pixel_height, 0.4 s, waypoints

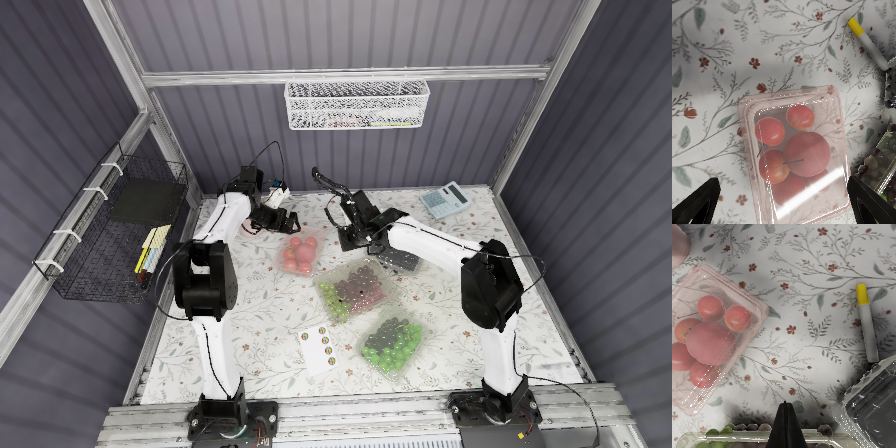R 28 737 558, -29 82 50, 92 11 37, 0. L -164 735 602, 40 86 31, 89 -27 -37, 93. Camera 870, -1 77 64, 100 1 0

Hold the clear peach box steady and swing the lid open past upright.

R339241119494497499501 L286229135496503498500
